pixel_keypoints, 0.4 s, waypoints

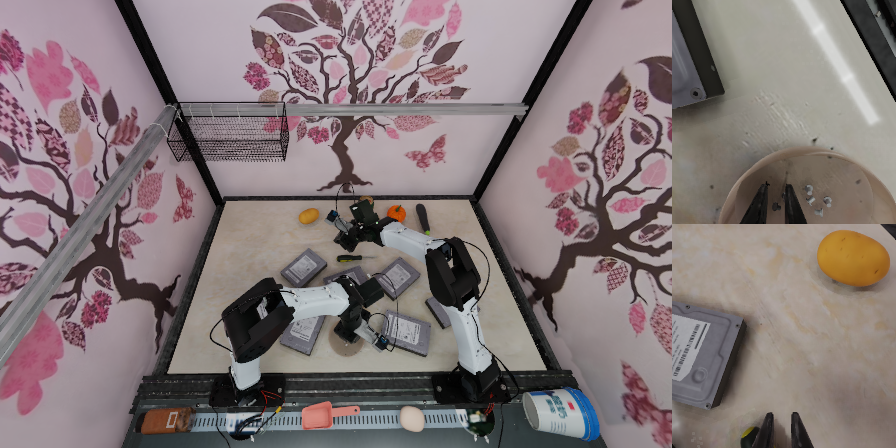R 5 57 985, -61 21 77, 47 -69 55, 12. L 62 342 832, 18 72 67, -59 62 -51, 13. Camera 880, 0 -64 -77

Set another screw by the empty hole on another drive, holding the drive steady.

R523515499499528500503519500 L512640506514674509519663504
